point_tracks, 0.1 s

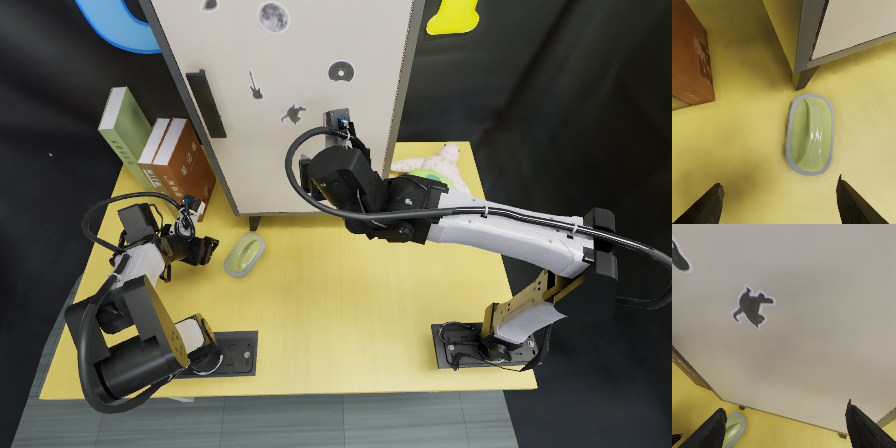R -18 -122 653, -29 -60 74, 96 -21 21, 76. L -327 37 885, 21 -14 97, 95 28 -16, 70. Camera 963, 0 -51 -86
0: (347.3, 191.8, 0.564)
1: (300.0, 160.5, 0.643)
2: (351.6, 151.5, 0.663)
10: (169.3, 249.4, 0.769)
11: (217.9, 244.8, 0.878)
12: (185.0, 234.0, 0.892)

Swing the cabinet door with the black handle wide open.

0: (304.8, 194.6, 0.560)
1: (262.4, 153.4, 0.627)
2: (313.2, 142.6, 0.642)
10: (175.0, 259.4, 0.801)
11: (223.9, 253.7, 0.904)
12: (195.0, 240.3, 0.923)
